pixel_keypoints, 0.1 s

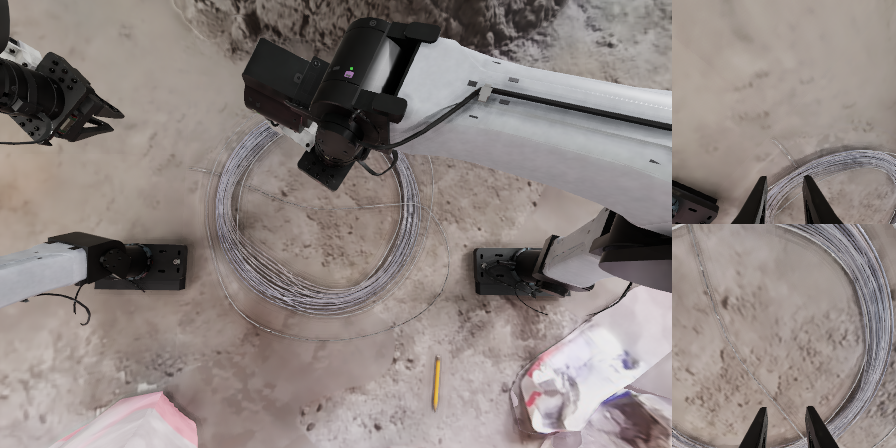R -11 -106 437, -12 -1 99, 54 -84 6, 29. L -367 -170 413, 5 -11 99, 73 -67 -12, 27. Camera 559, -2 -8 -100

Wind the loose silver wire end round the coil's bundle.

R529360480506416488524376484 L202310557295341546280370539
